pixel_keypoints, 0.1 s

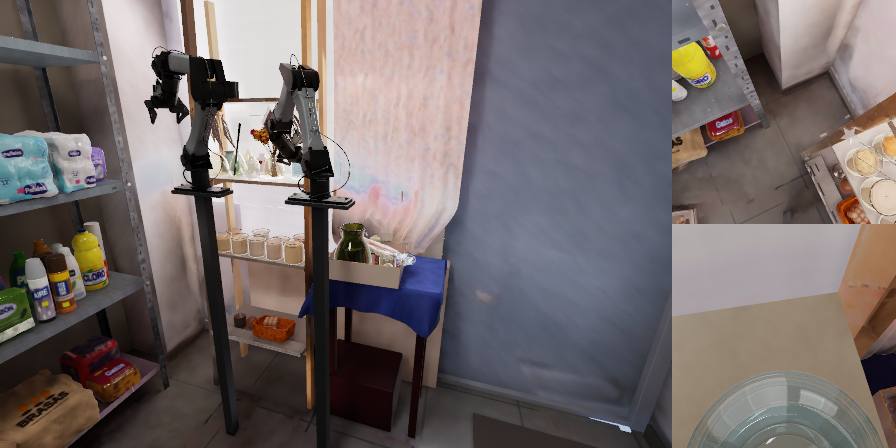R -164 -262 1447, 37 42 83, 87 14 -47, 92. L -657 -398 1279, -43 63 64, 69 -22 69, 92. Camera 260, 0 -95 -31

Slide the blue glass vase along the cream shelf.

R449387500455411498473412502 L335306500346346500316346500
